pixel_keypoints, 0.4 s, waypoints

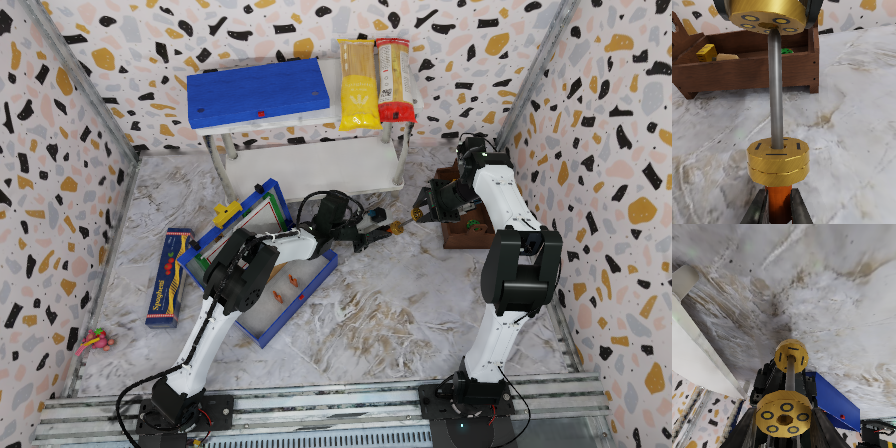R 205 -26 978, -53 33 78, 16 94 -29, 36. L 133 20 1055, 93 4 38, 13 90 -41, 15. Camera 949, 0 -53 -85

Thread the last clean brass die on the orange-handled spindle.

R620461494580487485582497495 L513505484556511480555501474
